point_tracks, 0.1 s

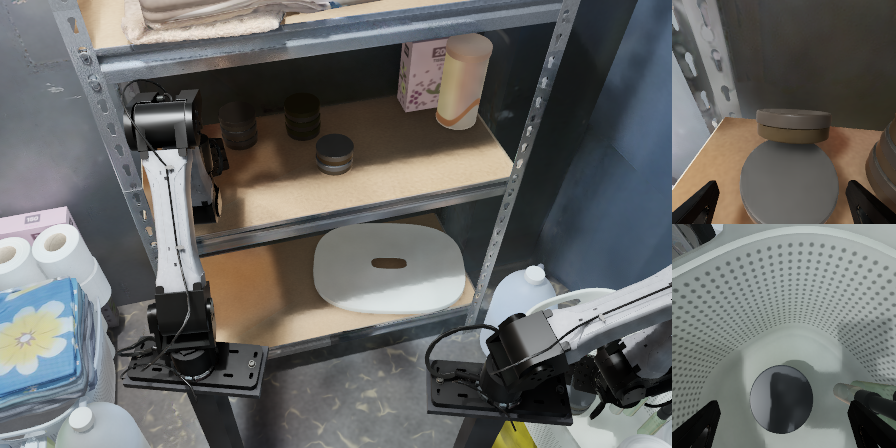R 506 287 1135, 16 6 98, 96 21 -17, 94. L -313 -159 1212, -35 -53 77, 93 -28 23, 94. Camera 823, 0 -67 -74
0: (611.3, 382.1, 1.017)
1: (562.8, 362.3, 1.145)
2: (622.6, 376.6, 1.126)
10: (196.8, 174.9, 1.119)
11: (213.7, 141.9, 1.225)
12: (160.3, 155.5, 1.198)

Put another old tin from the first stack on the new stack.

0: (611.4, 382.1, 1.017)
1: (562.7, 362.2, 1.145)
2: (622.9, 376.5, 1.125)
10: (197.2, 173.5, 1.136)
11: (215.8, 143.1, 1.245)
12: (162.4, 155.0, 1.218)
